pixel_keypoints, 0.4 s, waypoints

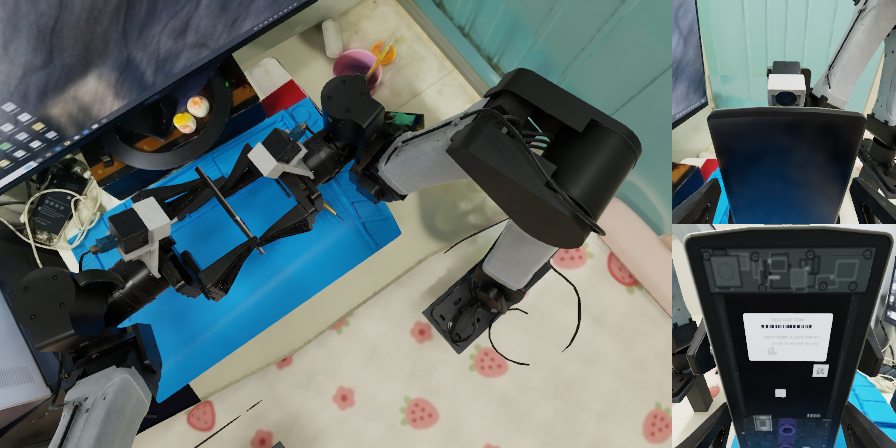R -117 -11 558, -77 62 -17, -64 -73 22, 79. L -131 -12 514, 77 -62 17, 64 73 -23, 95. Camera 868, 0 -26 -97

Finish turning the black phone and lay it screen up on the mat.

R481404500428525503389452497 L304581499410525506369446492
